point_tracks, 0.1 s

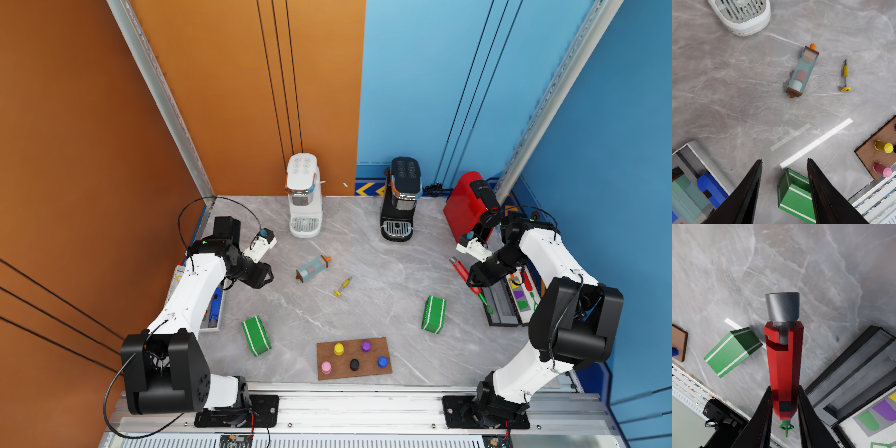R 393 166 858, -28 58 77, 83 -26 49, 24. L -203 144 838, 31 33 89, 84 34 -42, 47. Camera 877, 0 -64 -76
0: (502.5, 261.7, 0.766)
1: (468.3, 284.5, 0.847)
2: (477.6, 279.1, 0.869)
10: (237.8, 266.4, 0.731)
11: (272.5, 280.1, 0.824)
12: (254.9, 270.4, 0.852)

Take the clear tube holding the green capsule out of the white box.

0: (506.4, 260.9, 0.762)
1: (476.9, 281.6, 0.855)
2: (482.2, 279.8, 0.862)
10: (227.7, 266.9, 0.741)
11: (260.5, 282.9, 0.835)
12: (241.4, 275.5, 0.859)
